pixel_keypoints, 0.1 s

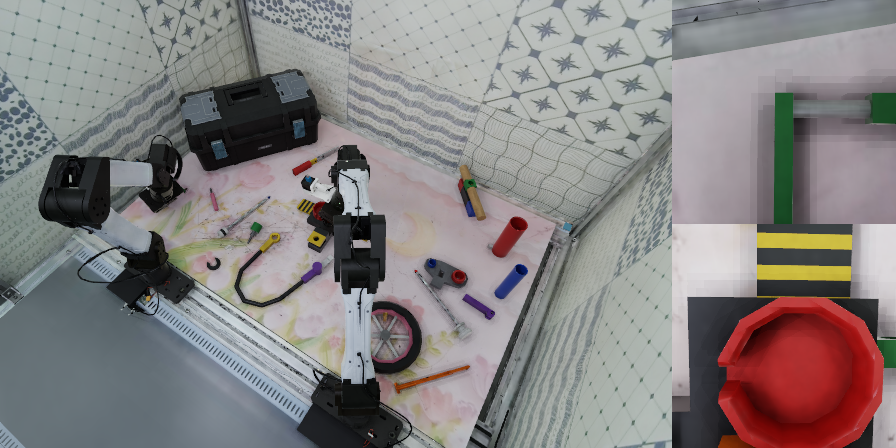R -10 -25 1110, -27 37 89, 49 -74 46, 57. L -519 -71 1182, -37 18 91, 68 -62 40, 5. Camera 964, 0 -55 -84

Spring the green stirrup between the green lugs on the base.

R510459497490504495505471499 L327449500331463498327468501
